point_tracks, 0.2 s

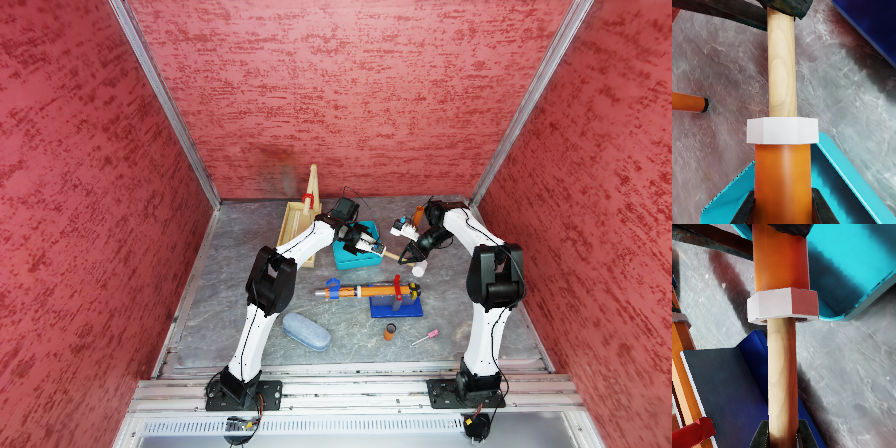R 224 121 912, -61 61 51, 46 -26 85, 15. L 122 78 950, 68 36 63, -42 90 -6, 28. Camera 888, 0 -64 -77
0: (430.6, 239.4, 0.850)
1: (401.2, 261.9, 0.897)
2: (403.8, 258.0, 0.927)
10: (348.3, 234.8, 0.874)
11: (367.8, 252.5, 0.949)
12: (373.5, 240.0, 0.952)

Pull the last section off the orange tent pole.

0: (426.8, 237.9, 0.858)
1: (397.8, 258.8, 0.910)
2: (399.3, 256.6, 0.927)
10: (348.3, 234.8, 0.874)
11: (369.5, 248.8, 0.950)
12: (371.9, 243.7, 0.951)
